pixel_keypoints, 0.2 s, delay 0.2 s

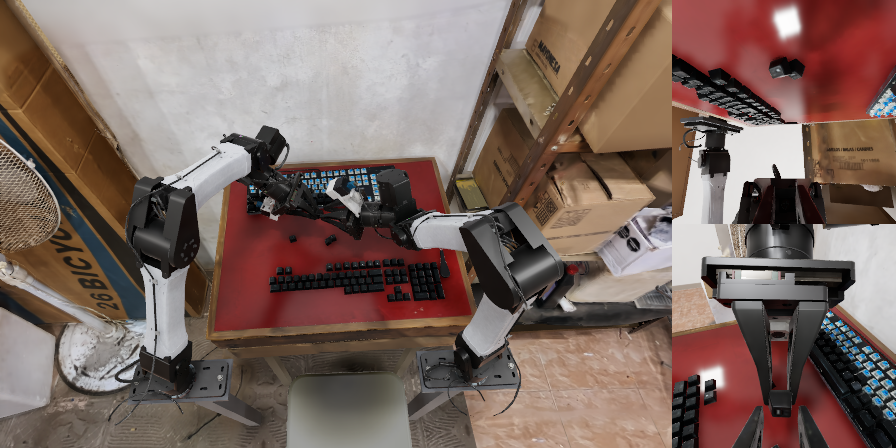R -21 -25 877, -90 -4 44, 28 -82 50, 26. L -52 -26 890, 74 53 42, 27 -80 53, 16. Camera 853, -1 -54 -84

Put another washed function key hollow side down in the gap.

R536486505485499503492472506 L438441500480477498476490502
